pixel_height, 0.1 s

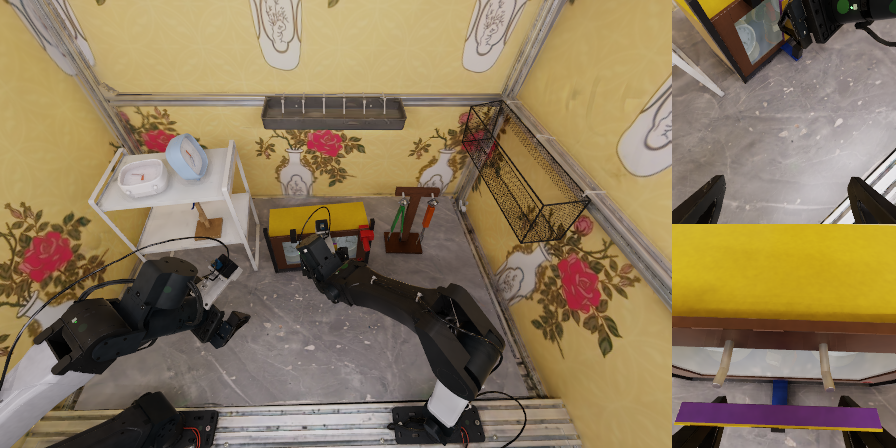R -31 671 454, -12 63 77, 99 0 16, 80. L -219 564 253, 38 78 50, 78 1 -62, 91. Camera 801, 1 76 65, 100 -1 0

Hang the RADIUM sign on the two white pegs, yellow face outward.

R322252143502501503489 L230305237500500500501
